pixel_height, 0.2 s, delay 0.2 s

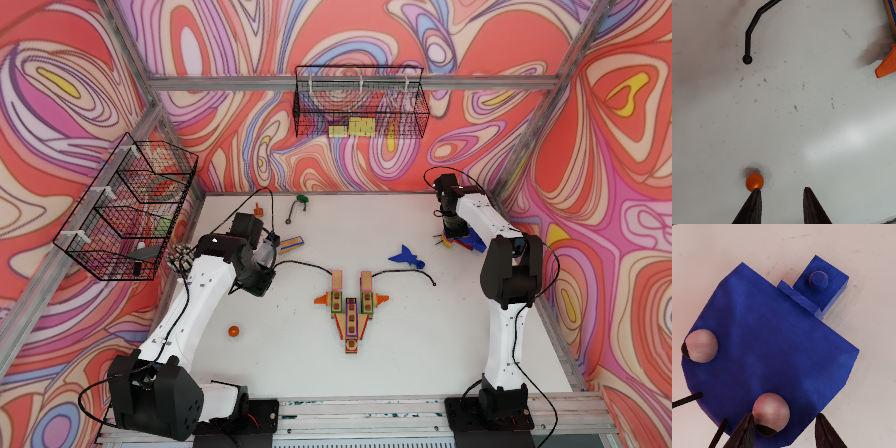R 394 800 617, 42 87 25, 0 27 -96, 38. L -191 715 381, 5 97 24, 90 6 -42, 27. Camera 891, 0 78 63, 100 0 0

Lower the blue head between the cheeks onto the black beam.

R460229121497498499499 L260284175500500500501
